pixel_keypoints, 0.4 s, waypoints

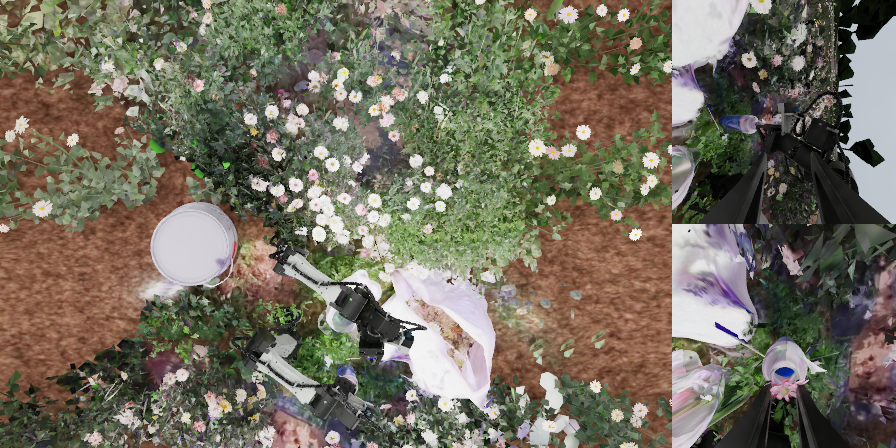R 37 528 1787, 30 13 95, -42 91 1, 25. L 108 385 1599, 11 87 48, -14 49 -86, 45. Camera 2015, 2 2 -100

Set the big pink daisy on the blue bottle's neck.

R500758500513742500510757499 L535653500537716498539690502
